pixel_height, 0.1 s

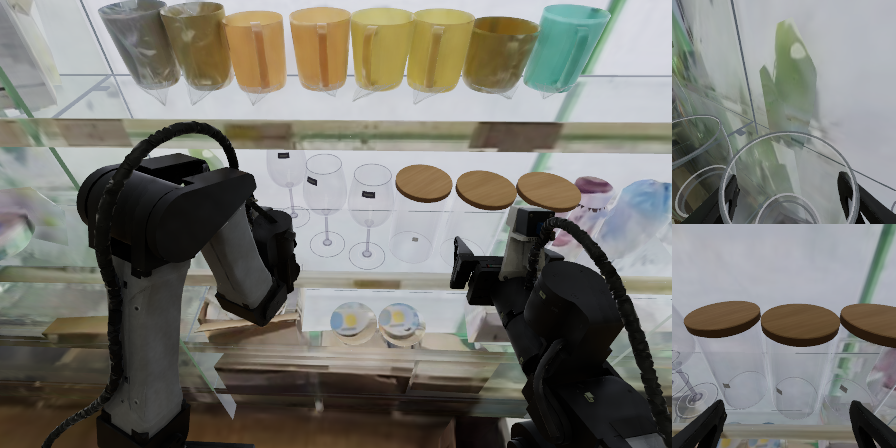R 223 381 347, 3 13 99, 100 1 -3, 92. L -205 456 494, -62 5 79, 79 5 62, 74. Camera 513, -1 69 72, 100 1 0

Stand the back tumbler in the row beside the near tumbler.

R491245132500500500501 L229218071506495497489
